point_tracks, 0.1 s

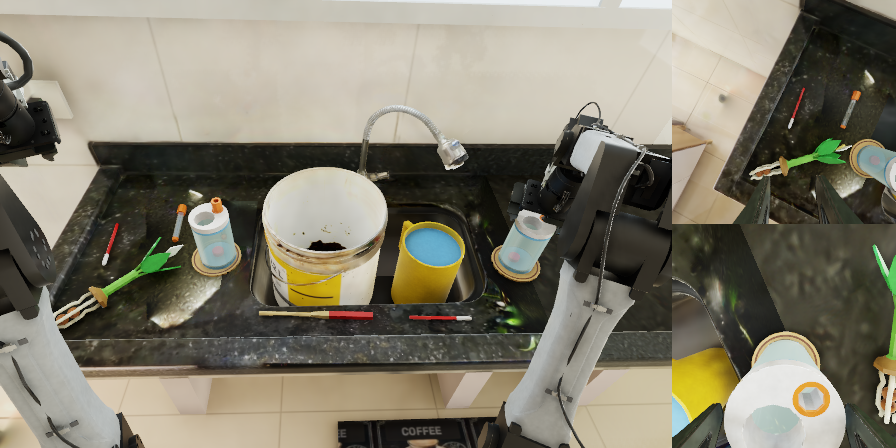R 403 -3 832, 8 45 89, 92 31 -24, 88. L -465 -104 642, -26 30 92, 88 -31 35, 34. Camera 702, 4 -70 -71
0: (560.3, 191.3, 0.725)
1: (509.0, 214.3, 0.845)
2: (564.6, 230.8, 0.819)
10: (-0.9, 114.7, 0.532)
11: (56.1, 152.6, 0.651)
12: (16.8, 161.4, 0.632)

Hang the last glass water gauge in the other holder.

0: (561.6, 189.3, 0.720)
1: (509.9, 211.7, 0.840)
2: (565.9, 228.3, 0.815)
10: (-0.7, 114.6, 0.532)
11: (56.3, 152.5, 0.652)
12: (16.8, 161.3, 0.632)
